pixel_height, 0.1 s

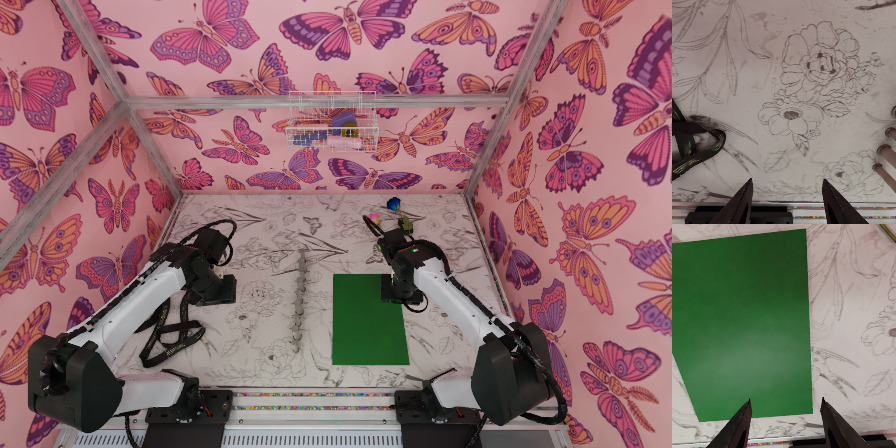R 157 756 359, 1 99 14, 100 0 -10, 50. L -299 750 353, 5 99 11, 100 -6 7, 49. Camera 882, 0 78 63, 100 1 0

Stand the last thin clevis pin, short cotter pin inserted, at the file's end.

R396299125500500500499 L221299126503507506501
